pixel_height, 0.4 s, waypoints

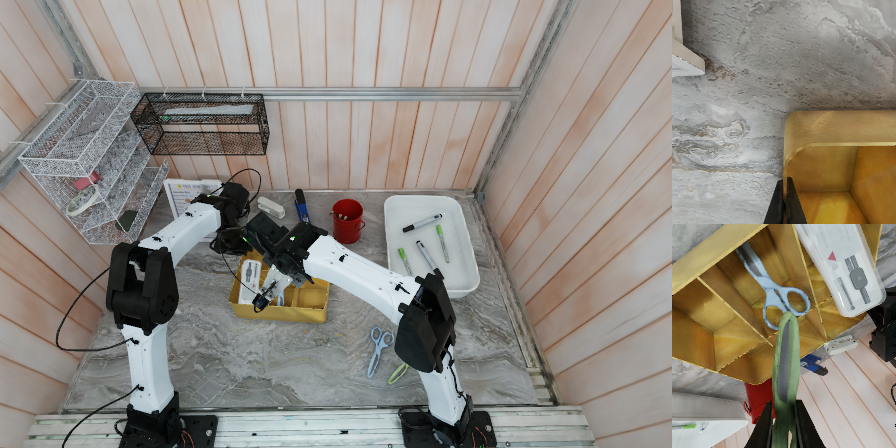R -111 689 443, -12 86 49, -80 -38 46, 17. L -266 804 559, 3 98 19, 100 -1 -8, 3. Camera 878, 0 77 64, 100 0 0

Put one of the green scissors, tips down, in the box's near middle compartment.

R280269176502472481483 L244254069498501502497
